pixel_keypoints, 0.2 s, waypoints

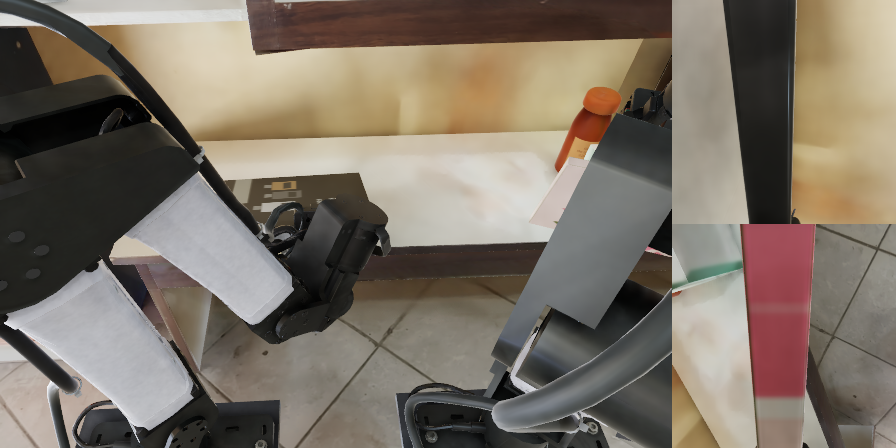R 309 -46 501, 13 36 92, -32 90 -30, 11. L -21 -11 647, -6 -46 88, -3 -88 -47, 7. Camera 550, -1 -69 -72

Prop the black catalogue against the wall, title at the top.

R846341500786424497784448504 L488557499484478501485496496
